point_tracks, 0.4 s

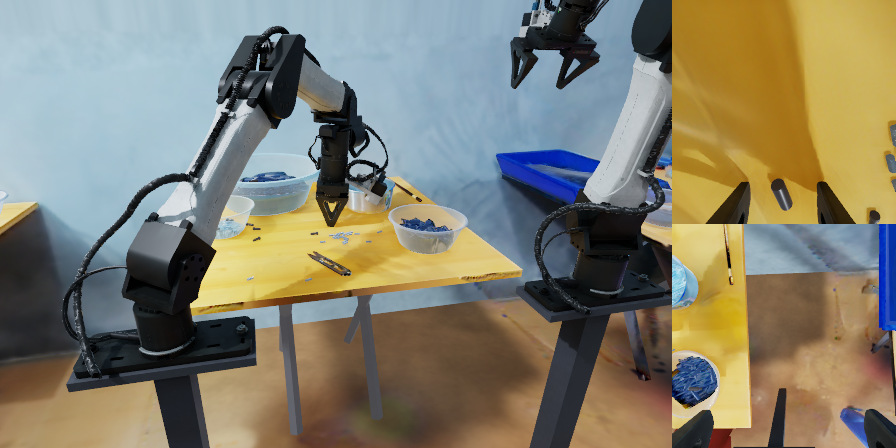R 385 -270 767, -10 67 74, 98 -5 18, 94. L -10 -15 888, -5 92 39, -2 38 -92, 42. Camera 346, 0 -92 -39
0: (572.4, 15.5, 0.679)
1: (511.6, 81.3, 0.757)
2: (565.3, 82.1, 0.777)
10: (334.0, 164.0, 0.842)
11: (331.1, 222.7, 0.860)
12: (332.0, 212.3, 0.917)

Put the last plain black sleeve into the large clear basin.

0: (572.4, 15.5, 0.678)
1: (511.6, 81.3, 0.757)
2: (565.3, 82.1, 0.777)
10: (333.8, 160.7, 0.838)
11: (331.0, 216.0, 0.876)
12: (331.3, 212.5, 0.895)
